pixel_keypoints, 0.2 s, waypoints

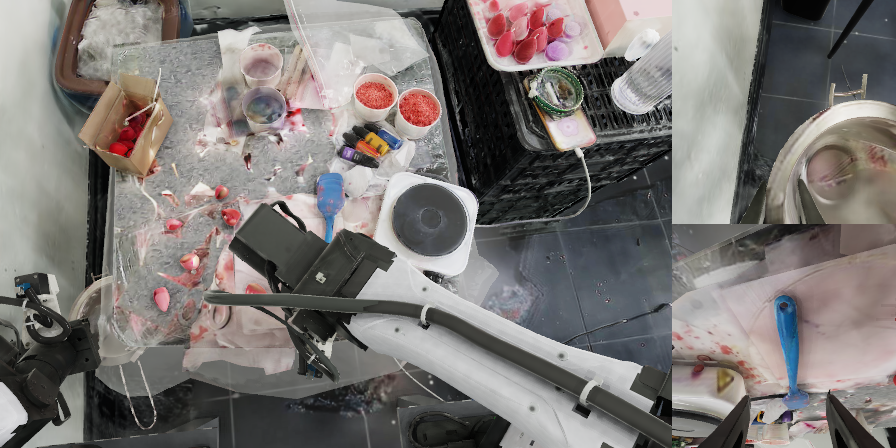R -10 61 621, -2 -1 100, -98 -18 -2, 53. L -389 155 709, -17 -25 96, 97 -22 11, 19. Camera 682, 5 -29 -96

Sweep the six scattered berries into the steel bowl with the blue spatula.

R492595505518582503467570505 L203708494245636490230640494
